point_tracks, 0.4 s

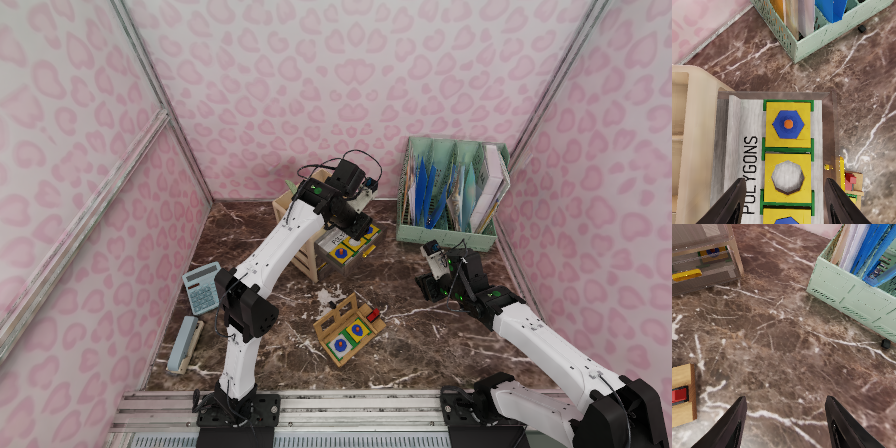R 259 146 830, -23 -6 97, 91 -36 20, 63. L 55 4 800, 37 25 90, 73 51 -44, 59. Camera 887, -1 -64 -77
0: (454.7, 287.4, 0.714)
1: (415.4, 281.8, 0.822)
2: (440.6, 270.2, 0.838)
10: (340.7, 212.9, 0.692)
11: (367.8, 233.1, 0.782)
12: (345.5, 218.1, 0.817)

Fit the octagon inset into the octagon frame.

0: (454.8, 287.5, 0.713)
1: (415.3, 282.0, 0.822)
2: (440.7, 270.2, 0.838)
10: (340.8, 218.3, 0.647)
11: (367.6, 241.1, 0.737)
12: (344.5, 224.5, 0.772)
